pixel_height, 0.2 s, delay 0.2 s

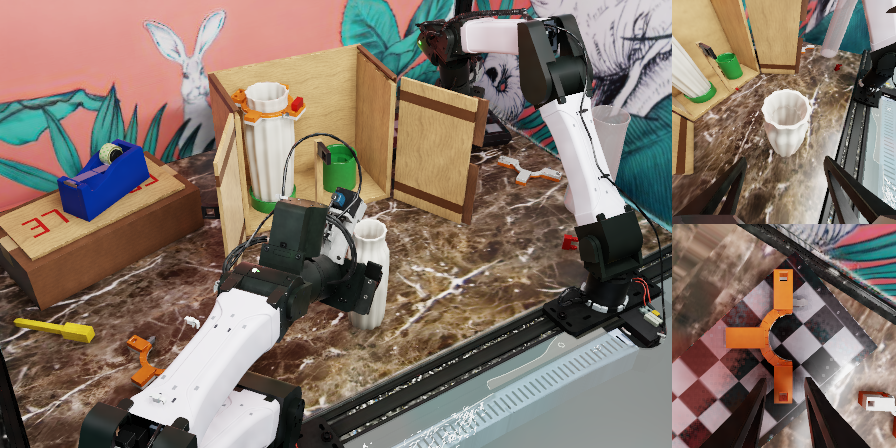R 258 745 1295, 20 91 37, 89 -1 -46, 42. L 18 646 720, 42 52 74, 87 0 -49, 85. Camera 797, 0 62 78, 100 0 0

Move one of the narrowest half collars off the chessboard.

R457123049499500500496 L349263157503499499500
